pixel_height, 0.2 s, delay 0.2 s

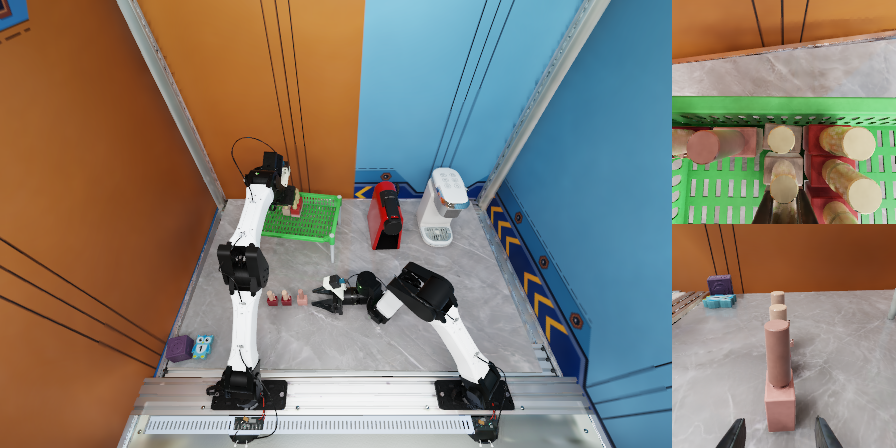R -72 853 395, -100 9 1, 1 2 100, 41. L -186 708 704, 7 84 54, 99 0 -14, 14. Camera 892, 0 77 64, 100 1 0

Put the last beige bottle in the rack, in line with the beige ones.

R309298034500500500501 L285200185500501500515
